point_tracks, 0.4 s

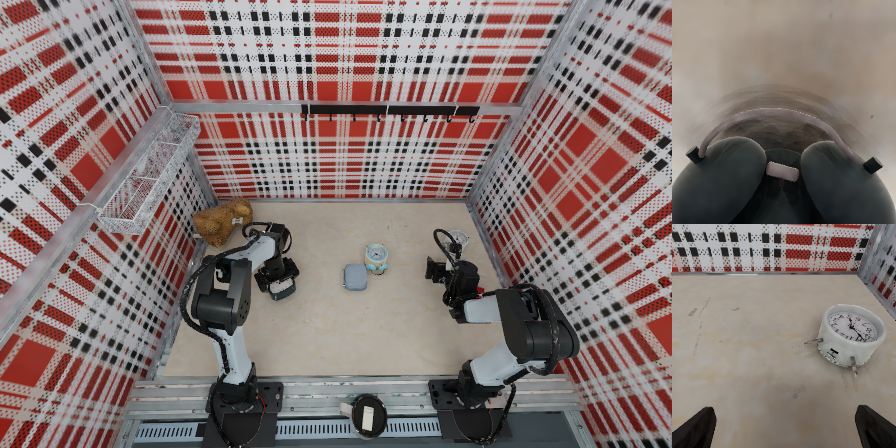R 373 125 959, 6 -48 88, 100 3 -5, 92. L -195 205 950, -2 64 77, 86 -38 33, 88. Camera 888, 2 -64 -77
0: (453.6, 282.7, 0.853)
1: (426.4, 259.3, 0.962)
2: (459.1, 260.5, 0.956)
10: (274.3, 265.2, 0.858)
11: (294.0, 276.5, 0.968)
12: (264.9, 290.5, 0.932)

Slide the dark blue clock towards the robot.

10: (275.6, 265.5, 0.860)
11: (289.8, 279.6, 0.963)
12: (271.7, 288.2, 0.941)
